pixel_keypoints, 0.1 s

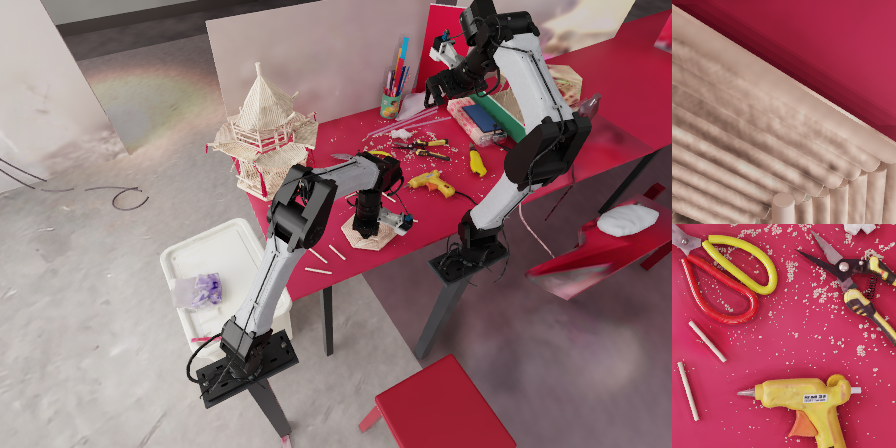R 267 -312 914, -23 20 95, 89 -36 29, 95. L 82 30 1014, -1 63 78, -21 76 -62, 4. Camera 836, 0 -62 -78

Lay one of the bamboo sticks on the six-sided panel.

R635270500 L533473499529519502530512497
